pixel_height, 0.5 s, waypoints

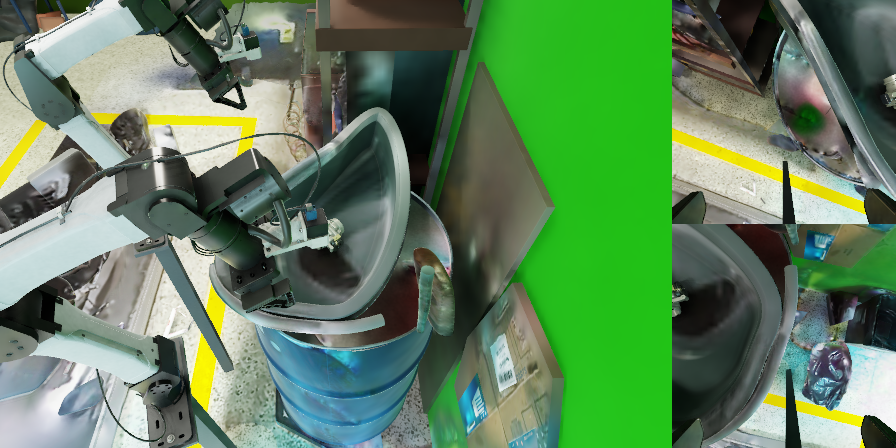R -82 521 332, 40 91 13, 27 2 -96, 92. L -222 509 802, 44 88 17, 39 -1 -92, 92. Camera 858, 0 77 64, 100 0 0

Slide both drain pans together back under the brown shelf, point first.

R233275245513578514500 L269150241481464508500
